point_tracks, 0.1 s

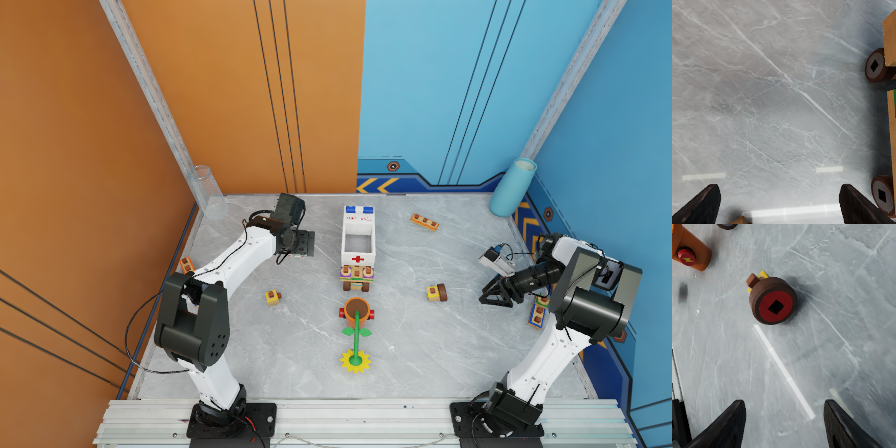R 414 198 883, -68 46 57, 53 -22 82, 56. L -121 61 916, 5 17 98, 100 4 -6, 84. Camera 871, -1 -65 -76
0: (530.1, 279.6, 0.815)
1: (483.5, 301.1, 0.852)
2: (487.4, 289.9, 0.914)
10: (285.4, 240.2, 0.798)
11: (312.0, 246.1, 0.913)
12: (276.0, 244.5, 0.919)

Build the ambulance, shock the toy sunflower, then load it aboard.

0: (544.1, 284.5, 0.785)
1: (495.9, 304.4, 0.849)
2: (509.8, 298.0, 0.894)
10: (285.5, 240.2, 0.798)
11: (312.1, 246.2, 0.913)
12: (276.1, 244.6, 0.919)
